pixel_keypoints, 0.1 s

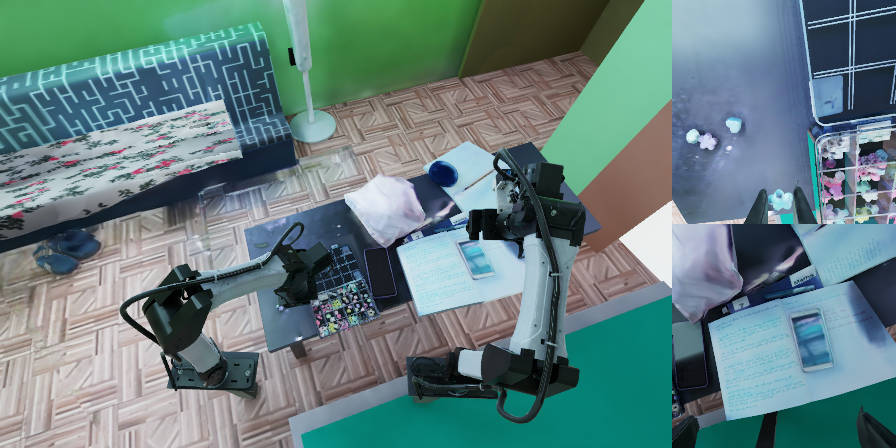R 348 8 793, 1 6 100, 100 1 -1, 92. L -100 214 971, 1 51 86, 98 -16 8, 13. Camera 993, -1 -52 -85

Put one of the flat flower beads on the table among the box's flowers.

R680500500 L468597479477618481469620482
